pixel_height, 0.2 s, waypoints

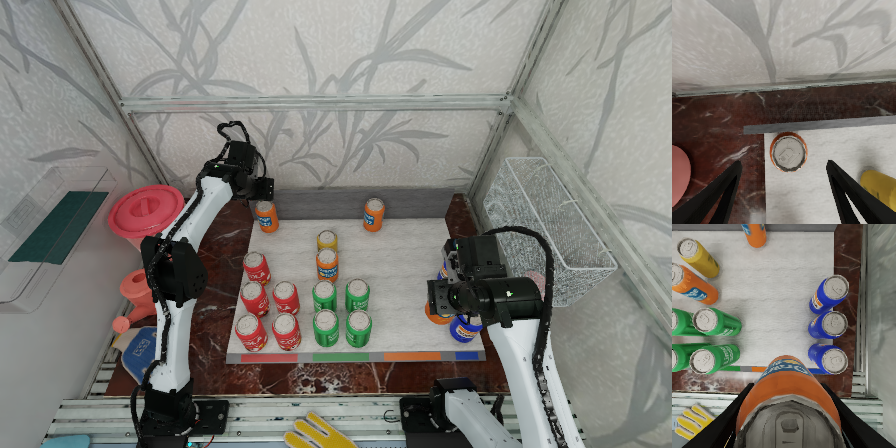R 236 632 322, -2 89 46, 100 0 3, 66. L -249 686 706, 4 80 60, 100 -1 -5, 83. Camera 877, -1 77 64, 100 1 0

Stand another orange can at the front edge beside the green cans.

R448296243504501499485 L260196171499502501501
